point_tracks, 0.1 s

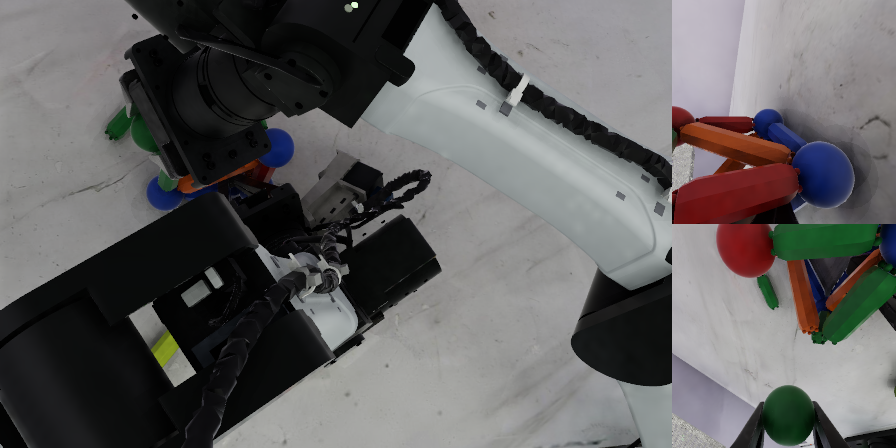R -139 -71 635, -58 14 80, 44 88 16, 33. L -96 -38 763, -50 -65 57, 12 60 79, 0. Camera 728, 27 -36 -89
0: (227.5, 87.0, 0.539)
1: (135.4, 98.9, 0.631)
2: (168.3, 161.7, 0.639)
10: (291.5, 272.3, 0.694)
11: (232.3, 188.6, 0.771)
12: (227.5, 174.5, 0.755)

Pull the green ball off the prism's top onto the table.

0: (227.3, 86.1, 0.539)
1: (144.5, 116.7, 0.633)
2: (157.0, 140.7, 0.636)
10: (280.0, 286.1, 0.704)
11: (223.0, 211.1, 0.787)
12: (218.4, 196.0, 0.773)
